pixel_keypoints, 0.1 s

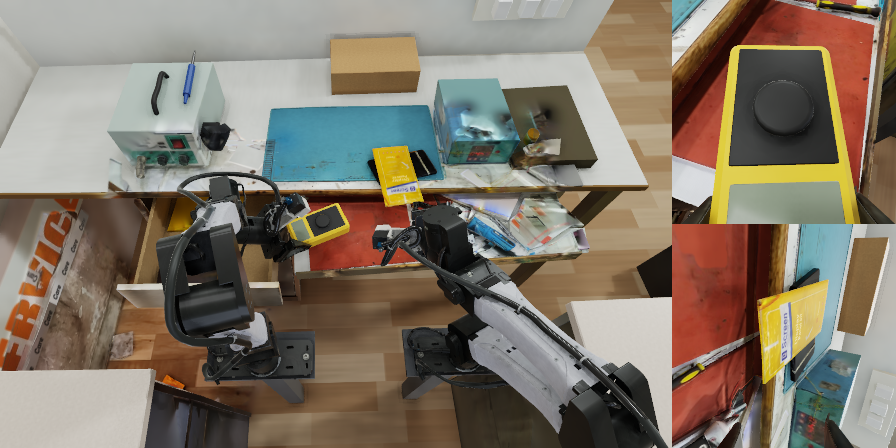R 175 -19 852, -13 -50 86, -10 -85 -51, 43. L -82 20 900, 74 6 67, 37 80 -47, 71. Camera 871, -2 -48 -87

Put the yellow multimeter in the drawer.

R601533500582503498582469502 L407519489459533505443497495
